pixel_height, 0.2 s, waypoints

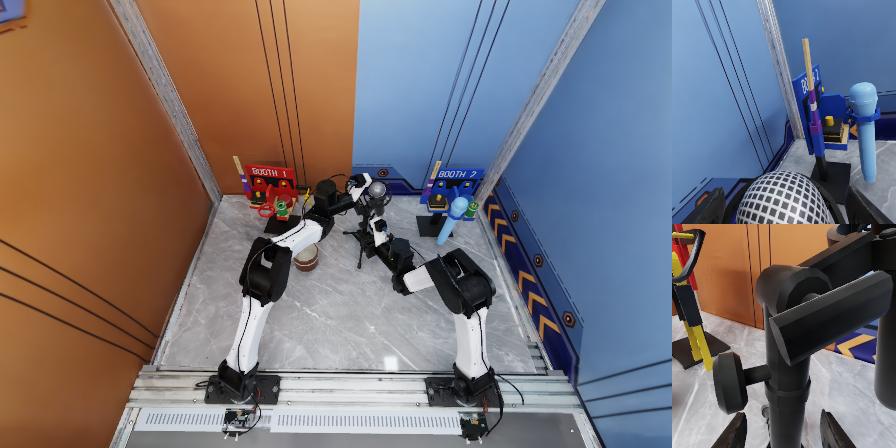R 101 777 597, -52 6 85, 85 -1 52, 47. L 128 627 648, 92 -8 39, 40 25 -88, 76. Camera 892, 0 78 63, 100 1 0

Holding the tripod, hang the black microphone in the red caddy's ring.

R365231113499498500499 L377190261498498501501
